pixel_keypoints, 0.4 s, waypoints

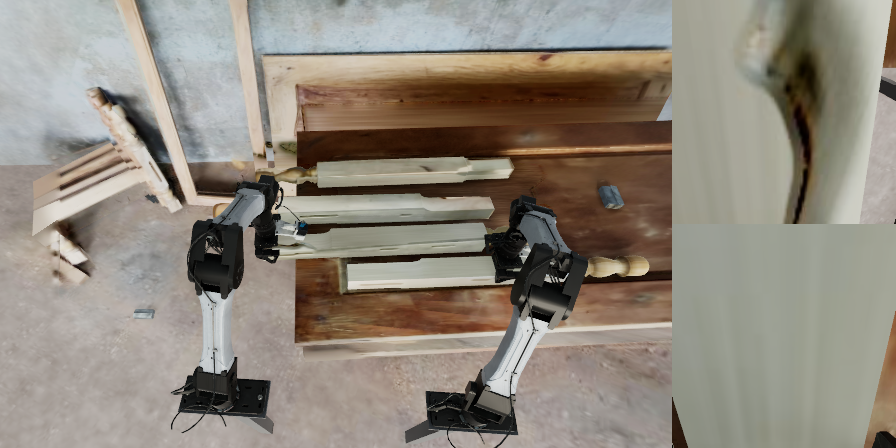R 466 122 1072, -3 57 82, 2 82 -57, 95. L -191 69 1103, 6 60 80, 6 80 -60, 95. Camera 999, 2 -56 -83

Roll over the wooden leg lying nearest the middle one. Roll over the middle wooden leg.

R671536518652551505658583529 L427502511438549525439519500
